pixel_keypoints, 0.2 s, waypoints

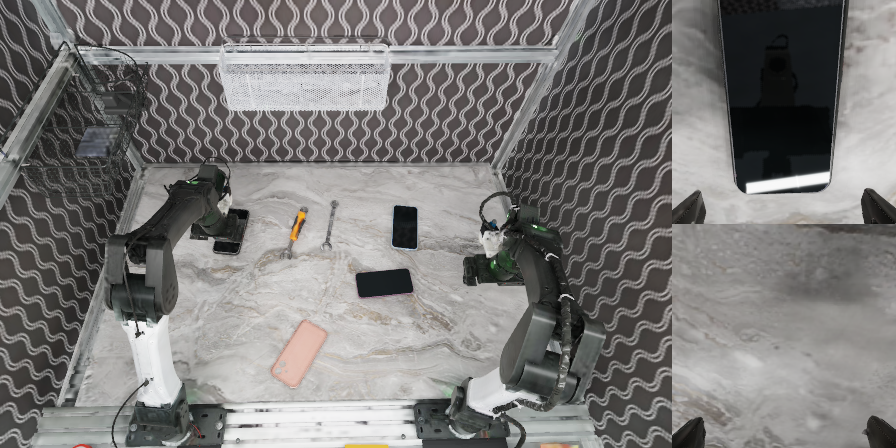R 358 133 920, -2 42 91, 100 -1 3, 90. L -300 37 1028, -1 41 91, 100 7 -2, 90. Camera 935, 2 -55 -83

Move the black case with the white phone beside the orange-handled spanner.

R670558500625583500672582500 L373491475408519480364515479
